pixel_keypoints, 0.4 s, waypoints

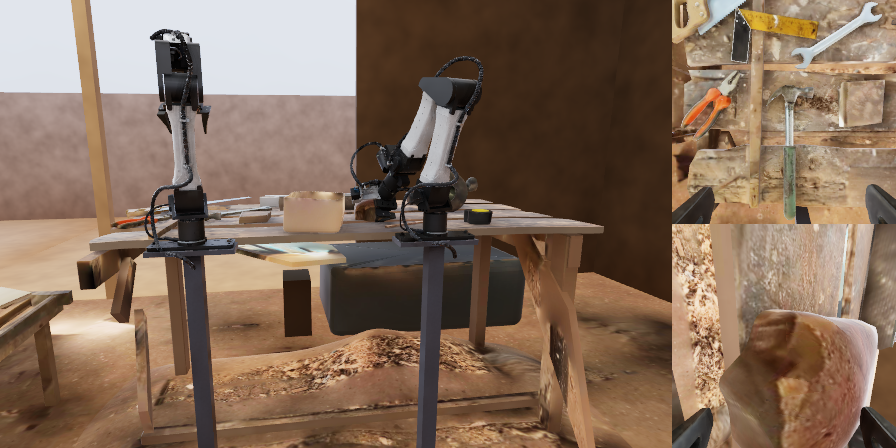R 132 -50 1337, -29 52 81, -11 -85 51, 94. L -442 -283 1198, -6 79 61, 99 -3 14, 94. Camera 237, -1 -98 -19

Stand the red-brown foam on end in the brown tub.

R552447508540499509536457507
